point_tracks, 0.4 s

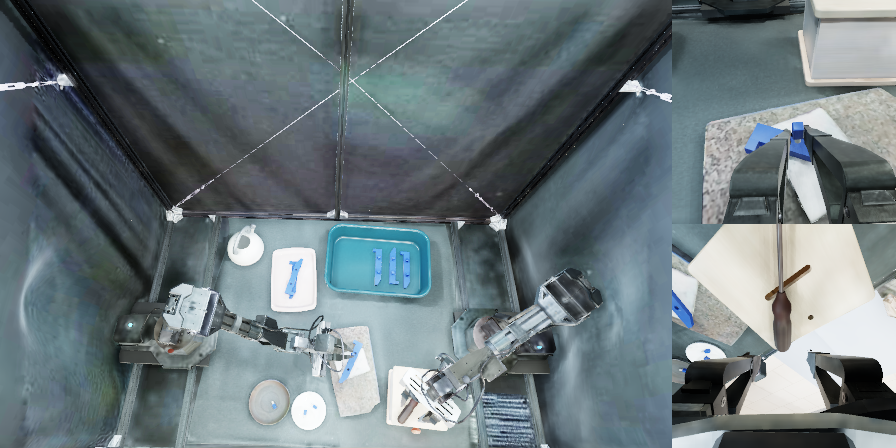R 194 477 979, -26 66 71, 74 61 -29, 46. L 40 384 1140, 91 28 31, -10 87 -48, 8. Camera 1258, 2 -45 -89
0: (433.0, 395.3, 0.894)
1: (401.9, 401.7, 0.988)
2: (422.6, 421.2, 0.969)
10: (312.1, 346.5, 1.102)
11: (349.2, 358.5, 1.133)
12: (350.0, 348.8, 1.146)

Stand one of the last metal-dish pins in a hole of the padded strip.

0: (433.0, 395.4, 0.894)
1: (401.8, 401.7, 0.988)
2: (422.6, 421.3, 0.969)
10: (314.6, 344.8, 1.108)
11: (352.4, 355.2, 1.137)
12: (353.0, 347.7, 1.147)
